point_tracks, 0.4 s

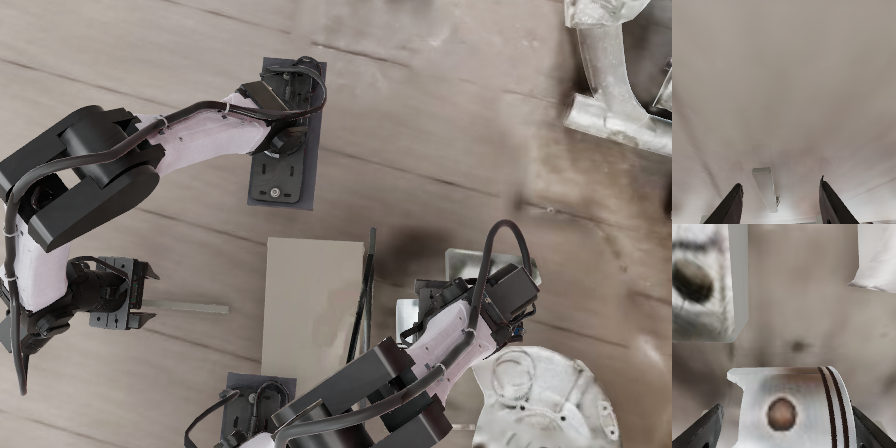R 131 149 1016, -10 15 98, -5 99 -15, 81. L -283 110 1061, 36 14 92, 8 -99 12, 50. Camera 1089, 0 -18 -98
0: (447.6, 325.7, 0.898)
1: (427.2, 291.6, 1.024)
2: (425.2, 361.4, 1.009)
10: (96.0, 292.3, 0.951)
11: (152.1, 273.1, 1.065)
12: (147.2, 319.2, 1.057)

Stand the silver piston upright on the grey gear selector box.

0: (448.9, 329.2, 0.904)
1: (427.9, 294.1, 1.032)
2: (426.8, 371.3, 1.011)
10: (72.1, 294.7, 0.888)
11: (130.8, 278.0, 1.006)
12: (124.5, 327.1, 0.994)
